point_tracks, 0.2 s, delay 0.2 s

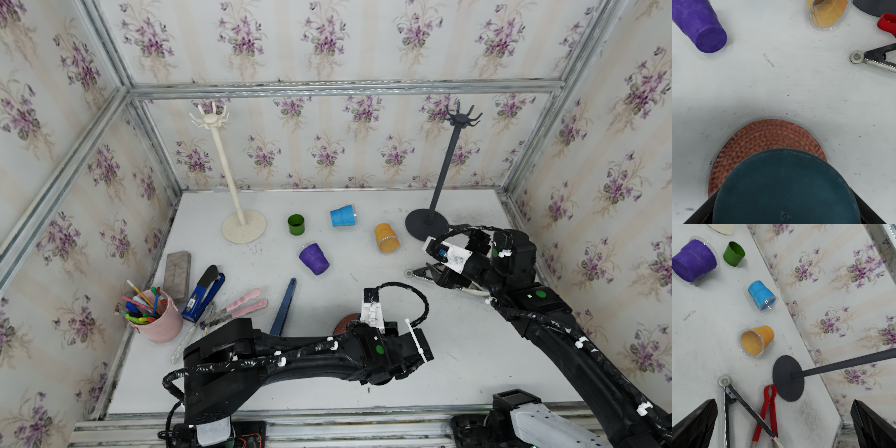R 239 52 792, -45 -35 83, 43 -89 -15, 93. L 80 237 808, 2 -11 99, 100 -6 -2, 66. Camera 877, 0 -64 -77
0: (483.6, 271.4, 0.693)
1: (429.9, 268.9, 0.800)
2: (453.4, 224.8, 0.783)
10: (375.4, 350.9, 0.688)
11: (389.0, 325.8, 0.807)
12: (351.9, 327.6, 0.809)

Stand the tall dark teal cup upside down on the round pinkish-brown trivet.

0: (483.6, 271.4, 0.693)
1: (429.9, 268.9, 0.800)
2: (453.5, 224.7, 0.783)
10: (372.0, 352.7, 0.690)
11: (381.4, 325.9, 0.810)
12: (348.8, 326.6, 0.807)
